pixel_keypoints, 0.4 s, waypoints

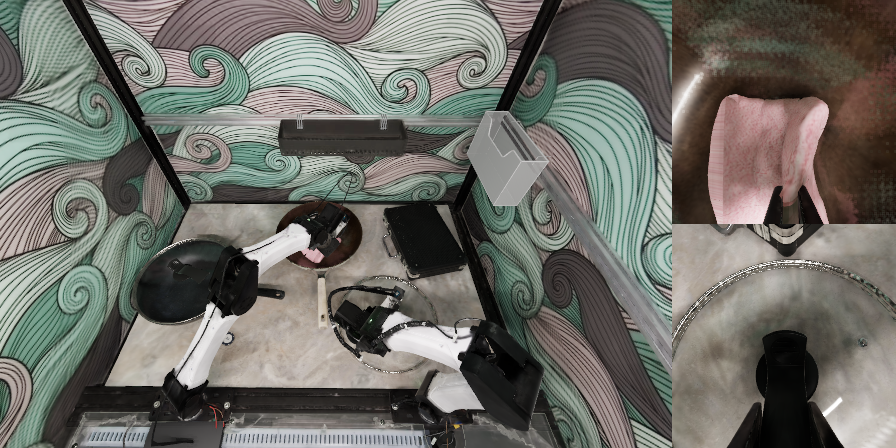R 142 274 830, 34 6 94, 83 45 -33, 32. L -39 64 1014, 6 15 99, 72 68 -15, 9. Camera 880, -1 -65 -76

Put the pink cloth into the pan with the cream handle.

R543664500550647491556653503 L485520495491527496487522495
